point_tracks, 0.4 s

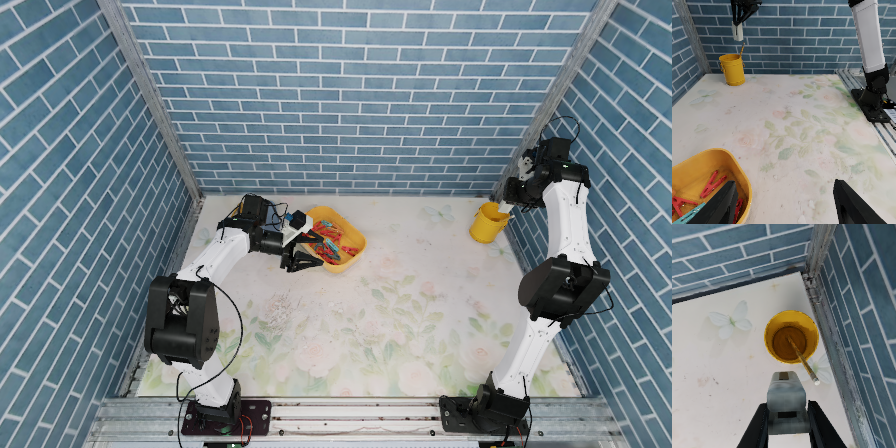R 500 -72 895, 12 11 99, 97 21 -14, 29. L -44 67 799, 96 19 21, 0 75 -66, 69. Camera 881, 2 -64 -77
0: (533.9, 189.2, 0.776)
1: (503.6, 196.8, 0.898)
2: (521.8, 200.2, 0.891)
10: (270.9, 242.5, 0.774)
11: (317.9, 265.4, 0.770)
12: (319.1, 237.0, 0.829)

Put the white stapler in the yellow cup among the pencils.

0: (536.2, 188.5, 0.776)
1: (512.0, 196.5, 0.896)
2: (519.4, 198.0, 0.893)
10: (270.9, 242.5, 0.774)
11: (317.9, 265.5, 0.769)
12: (319.1, 236.9, 0.829)
